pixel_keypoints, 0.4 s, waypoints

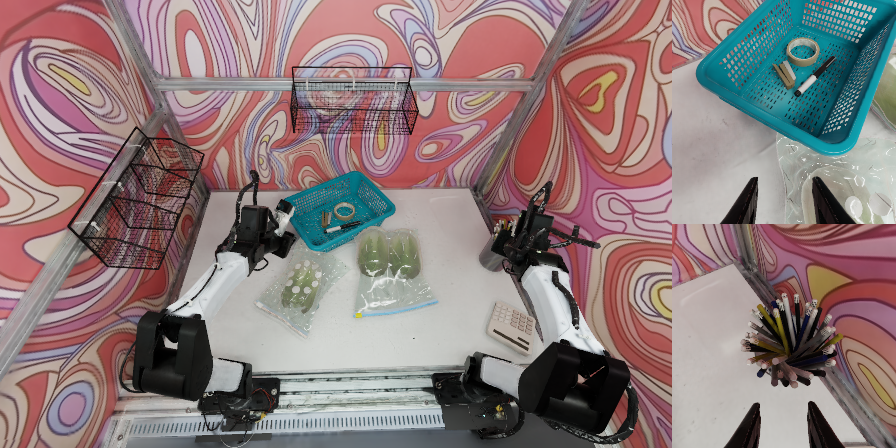R 498 55 814, 41 -8 91, 85 41 -34, 30. L -145 37 860, 32 -11 94, 89 38 -26, 36. Camera 862, 1 -63 -77

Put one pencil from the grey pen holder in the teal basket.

R684538493665522495688536491 L419539464445520478423516467
